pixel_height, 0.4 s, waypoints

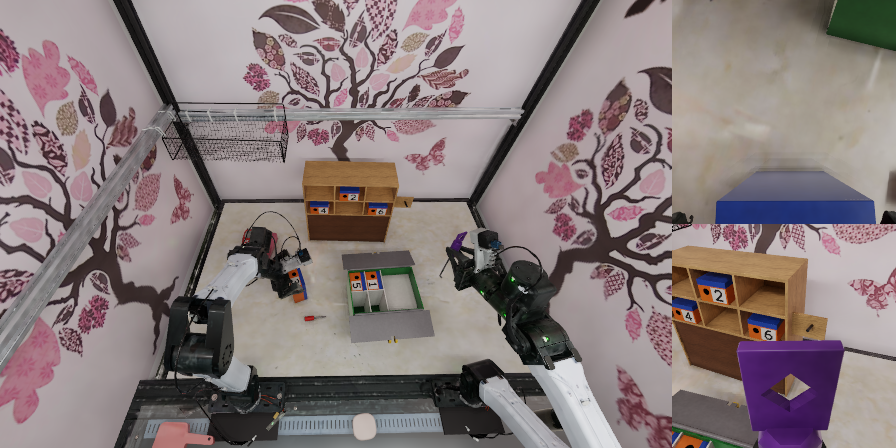R 297 554 376, -34 21 92, 94 -1 35, 20. L -119 786 424, 56 80 21, 34 1 -94, 93. Camera 890, 1 77 64, 100 -1 0

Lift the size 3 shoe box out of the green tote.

R454250336499499500495 L291281101472494571501
